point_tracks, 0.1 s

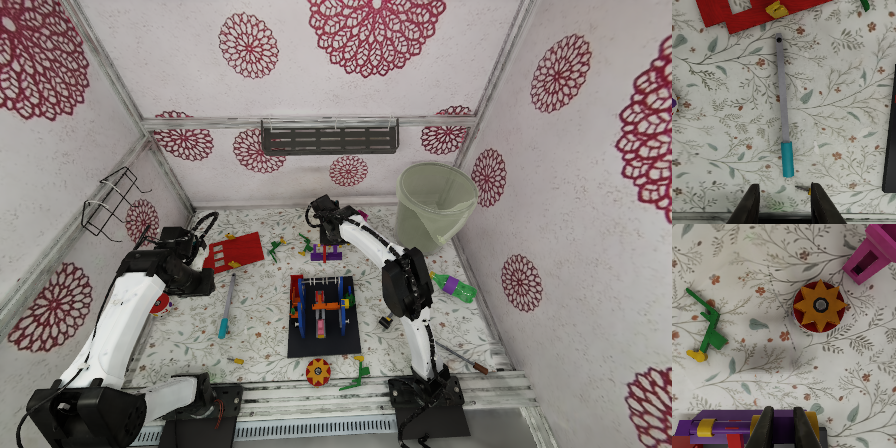R -3 51 938, -2 23 97, 100 -2 2, 14. L -365 180 738, 0 42 91, 100 -4 2, 32. Camera 884, 0 -65 -76
0: (335.6, 231.6, 0.822)
1: (330.4, 238.6, 0.938)
2: (339.9, 238.4, 0.939)
10: (183.1, 278.4, 0.629)
11: (215.0, 287.7, 0.739)
12: (196.3, 288.6, 0.738)

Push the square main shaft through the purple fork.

0: (332.5, 236.9, 0.780)
1: (329.9, 240.5, 0.899)
2: (335.8, 240.6, 0.899)
10: (189.1, 290.2, 0.645)
11: (219.2, 298.1, 0.754)
12: (200.6, 299.4, 0.752)
